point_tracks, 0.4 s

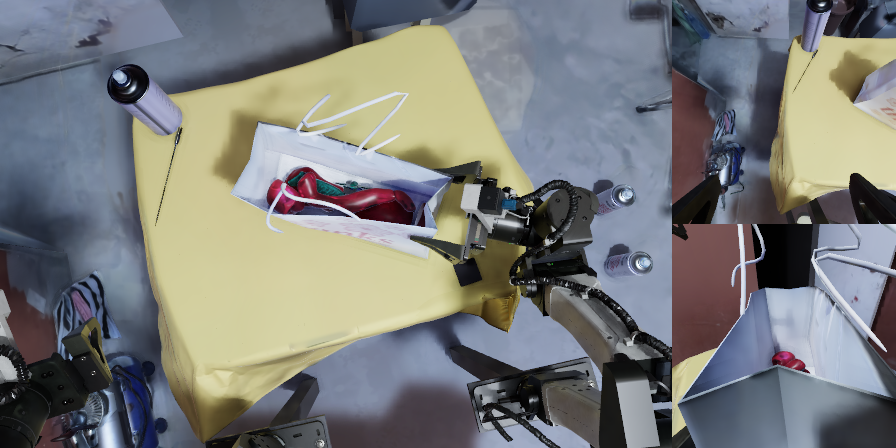R 129 -26 747, -97 -20 12, 22 -96 14, 94. L -318 131 579, -15 -45 88, 95 -30 1, 93. Camera 928, -5 -15 -99
0: (509.9, 222.7, 0.733)
1: (417.7, 244.3, 0.739)
2: (433.1, 168.3, 0.755)
10: (7.2, 426.8, 0.474)
11: (99.5, 325.9, 0.580)
12: (2.8, 356.5, 0.579)

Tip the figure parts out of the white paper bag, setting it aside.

0: (507.6, 225.3, 0.746)
1: (419.7, 232.9, 0.755)
2: (429.6, 184.5, 0.766)
10: (7.1, 426.7, 0.474)
11: (100.1, 325.8, 0.580)
12: (2.3, 356.6, 0.579)
